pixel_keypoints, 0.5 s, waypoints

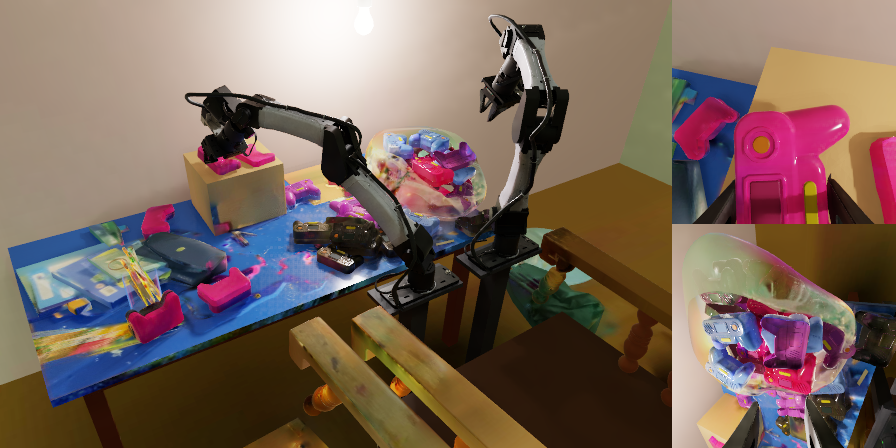R 416 -304 1480, -21 58 78, 46 77 -45, 30. L -326 -183 1470, -49 33 81, 73 -35 59, 57. Camera 864, 0 -84 -55

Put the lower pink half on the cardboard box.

R670284500644324501656345499 L396371501391397497372406504
